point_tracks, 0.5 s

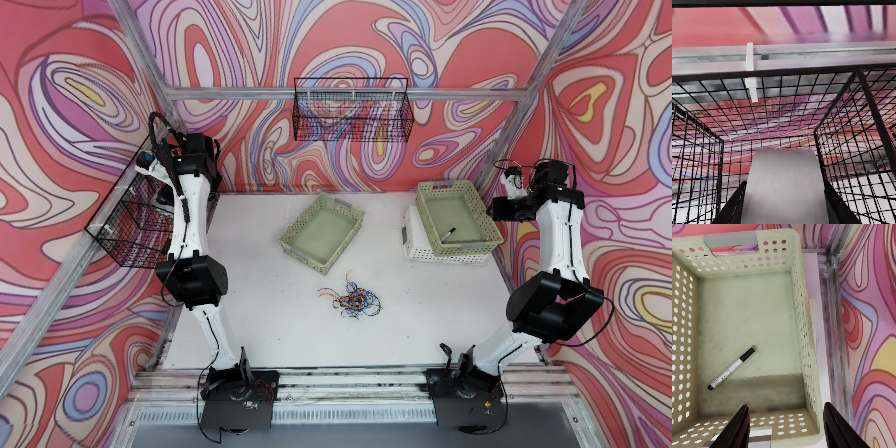R 485 -38 826, -1 4 100, 100 1 0, 49. L -468 -82 755, -86 20 47, 13 -81 58, 45. Camera 879, 0 -63 -78
0: (525.4, 207.2, 0.706)
1: (486.2, 211.3, 0.826)
2: (509.3, 211.5, 0.826)
10: (192.4, 182.6, 0.699)
11: (171.0, 185.7, 0.773)
12: (159.4, 203.3, 0.736)

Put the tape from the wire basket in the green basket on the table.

0: (525.5, 207.1, 0.706)
1: (486.2, 211.2, 0.826)
2: (509.4, 211.4, 0.826)
10: (186.3, 176.9, 0.657)
11: (163.6, 179.5, 0.729)
12: (155.2, 194.2, 0.706)
